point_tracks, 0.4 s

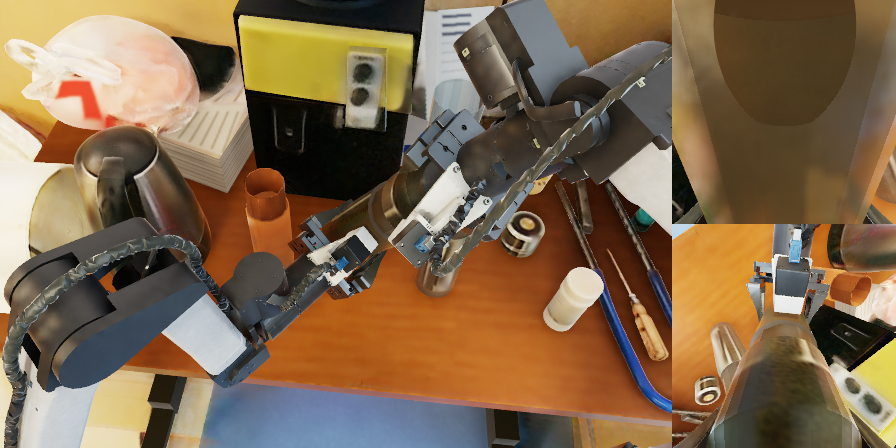R 104 -34 571, -35 20 91, -70 -71 -11, 75. L 37 7 736, 70 -61 37, 63 77 7, 77. Camera 735, 1 -59 -81
0: (505.7, 157.1, 0.461)
1: (463.3, 223.9, 0.577)
2: (402.9, 160.2, 0.566)
10: (299.1, 286.0, 0.692)
11: (384.9, 256.4, 0.740)
12: (340.7, 201.6, 0.732)

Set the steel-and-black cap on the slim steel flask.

0: (506.5, 157.5, 0.461)
1: (469.4, 229.5, 0.578)
2: (398.1, 154.6, 0.565)
10: (298.9, 286.3, 0.693)
11: (375.5, 246.0, 0.740)
12: (350.1, 214.0, 0.736)
